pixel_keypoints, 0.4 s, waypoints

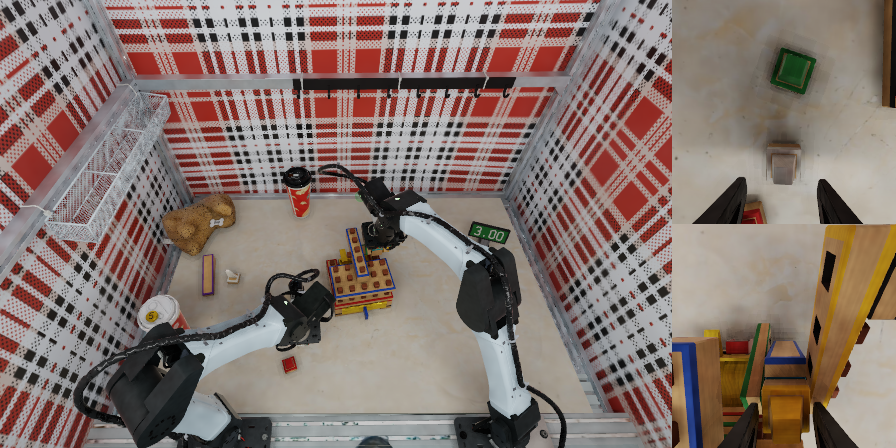R 115 50 955, -6 34 94, 98 -14 11, 39. L -90 271 869, -3 34 94, 100 -8 6, 49. Camera 899, -1 -64 -77

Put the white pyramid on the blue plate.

R554498466536524469554520470 L461656503479658503450663502
